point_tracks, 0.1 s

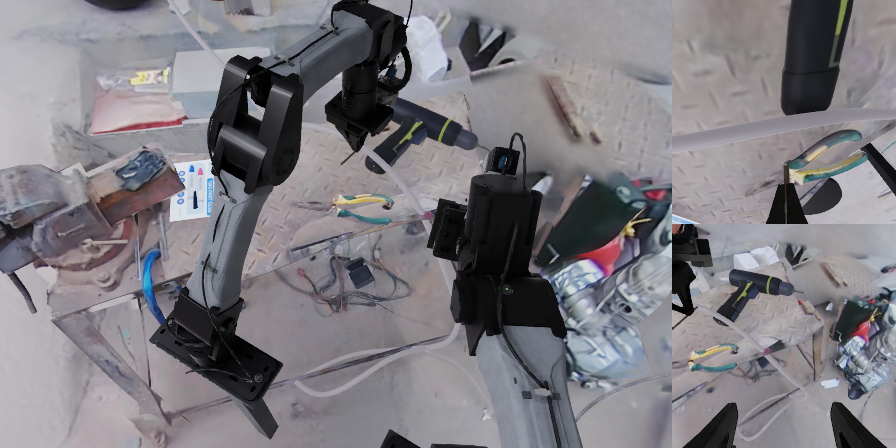R 190 -9 666, 18 -35 92, 97 22 -11, 68. L 39 -143 882, 1 57 82, 81 48 -35, 3. Camera 771, 0 -53 -85
0: (482.4, 252.8, 0.556)
1: (442.2, 210.7, 0.671)
2: (506.1, 224.6, 0.661)
10: (359.6, 92.9, 0.784)
11: (362.7, 148.0, 0.878)
12: (352.3, 142.6, 0.886)

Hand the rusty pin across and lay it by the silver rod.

0: (454.6, 255.7, 0.590)
1: (422.4, 211.1, 0.701)
2: (479.8, 222.0, 0.693)
10: (366.2, 82.4, 0.761)
11: (368.9, 136.3, 0.861)
12: (358.8, 132.4, 0.866)
